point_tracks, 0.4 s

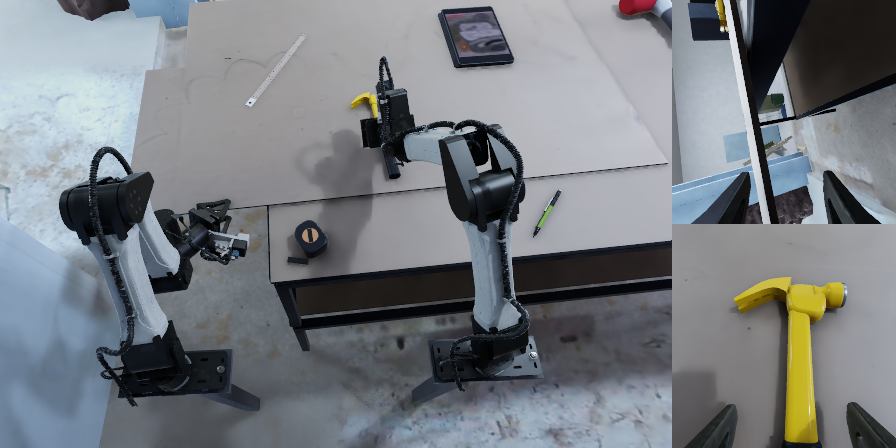R 114 -251 1041, -13 -37 92, 98 -18 6, 74. L -265 -30 983, 47 -56 68, -16 70 69, 51. Camera 844, -1 -47 -88
0: (392.3, 134.1, 0.931)
1: (362.6, 129.2, 1.038)
2: (398.3, 123.0, 1.044)
10: (191.1, 240.8, 0.901)
11: (226.7, 221.8, 1.008)
12: (226.0, 200.7, 0.959)

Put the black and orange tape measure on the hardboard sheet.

0: (391.1, 139.4, 0.944)
1: (360.6, 136.4, 1.051)
2: (396.1, 129.8, 1.059)
10: (191.1, 240.8, 0.901)
11: (226.9, 222.0, 1.008)
12: (226.4, 200.7, 0.958)
